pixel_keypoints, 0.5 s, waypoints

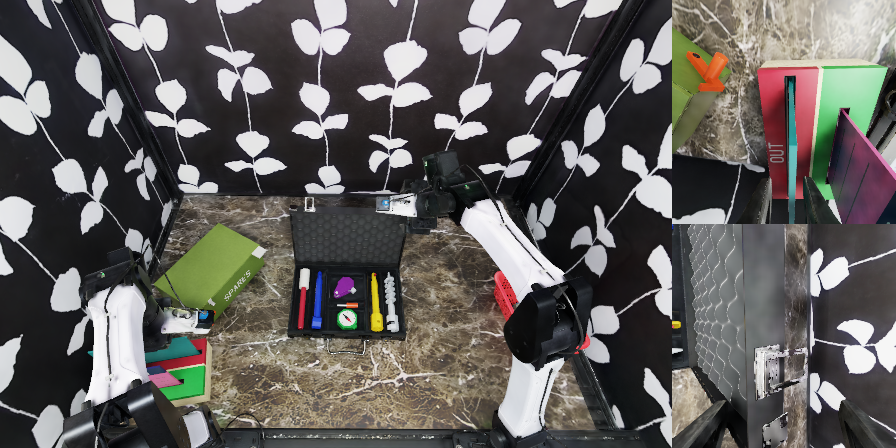R 170 -38 889, -33 5 94, 3 -100 6, 77. L -363 243 757, -8 62 78, 16 78 -60, 24. Camera 893, 1 -64 -77

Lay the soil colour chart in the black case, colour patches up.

R596469497568508498569445498 L312639512329690509331664505
